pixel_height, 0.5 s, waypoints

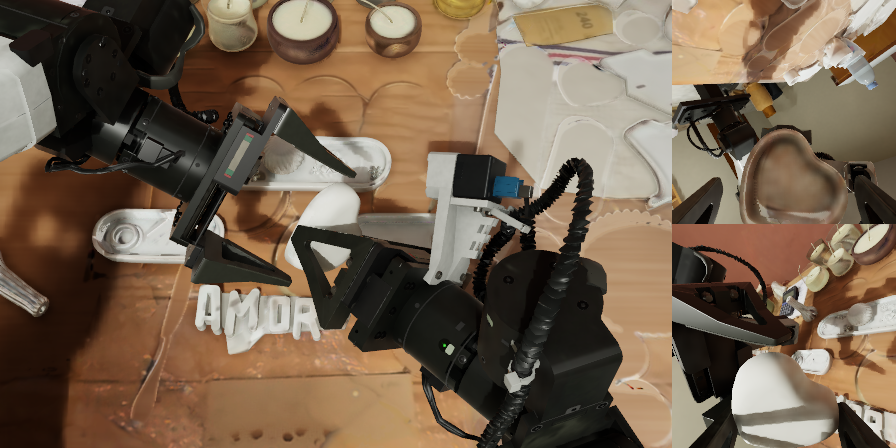R -2 430 205, -67 24 70, 57 78 28, 68. L -23 423 221, 84 47 -26, 51 -54 67, 93. Camera 625, 0 89 46, 100 0 0

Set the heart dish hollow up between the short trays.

R336244195500500500486 L318223205502498499501
